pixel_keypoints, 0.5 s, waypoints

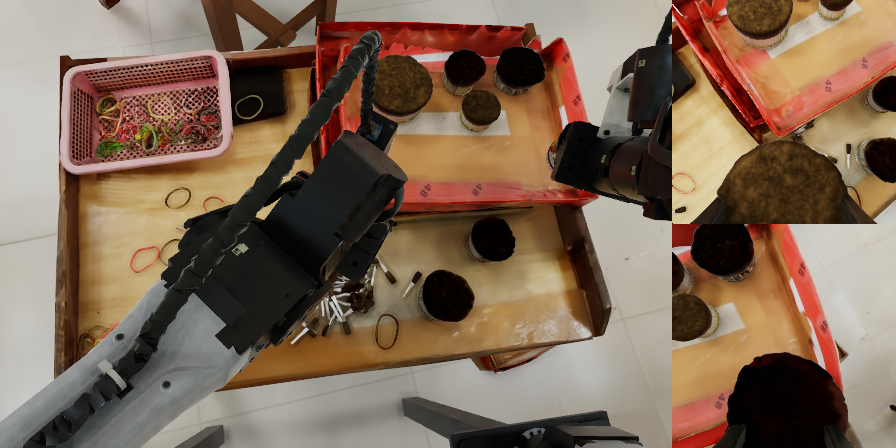R 291 -77 568, 10 -19 98, 96 28 -4, 41. L 12 -15 521, 25 -23 94, 87 48 -11, 61. Camera 655, 6 -28 -96

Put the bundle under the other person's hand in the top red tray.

R771320581709323562725325567 L569399598586392588554374574
